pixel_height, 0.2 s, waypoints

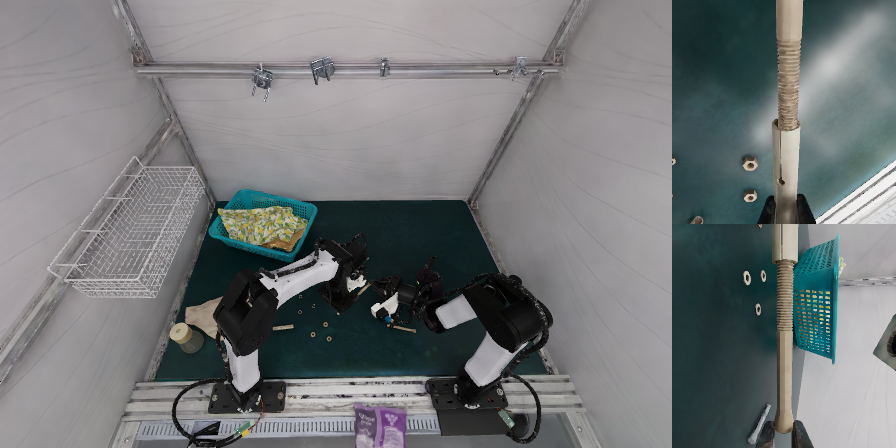R 126 800 426, -84 28 46, -19 -95 23, 10. L 18 792 337, 10 99 -14, 69 -17 -70, 11. Camera 882, 0 76 65, 100 -1 0

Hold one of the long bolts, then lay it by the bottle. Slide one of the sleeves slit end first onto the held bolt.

R373284082500500500490 L340309091500500500489
